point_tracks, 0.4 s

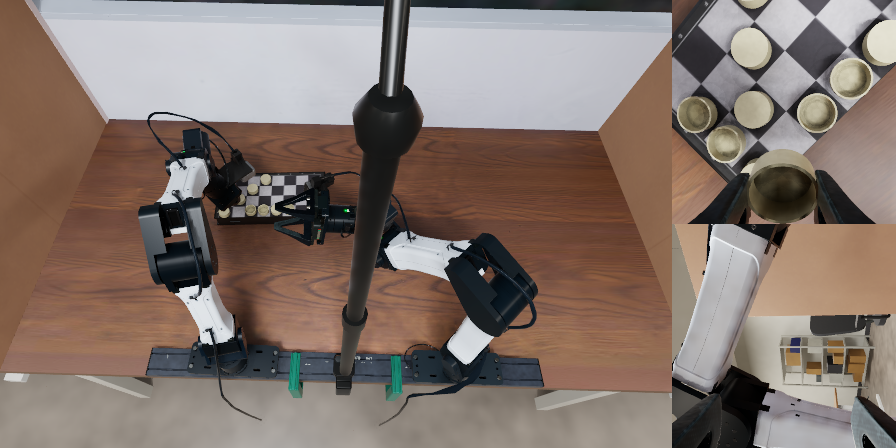R -108 -15 798, -99 -5 -13, -13 59 79, 58. L -270 -71 1048, 16 19 97, 70 67 -24, 30. Camera 996, 1 -51 -86
0: (341.4, 219.3, 0.814)
1: (282.0, 204.0, 0.767)
2: (281.0, 227.8, 0.829)
10: (210.9, 183.7, 0.931)
11: (238.2, 203.0, 1.042)
12: (226.0, 190.5, 1.054)

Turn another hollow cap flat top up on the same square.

0: (341.5, 219.2, 0.814)
1: (282.0, 203.9, 0.767)
2: (281.0, 227.9, 0.829)
10: (207.2, 196.6, 0.876)
11: (244.0, 206.8, 0.983)
12: (232.1, 195.5, 0.995)
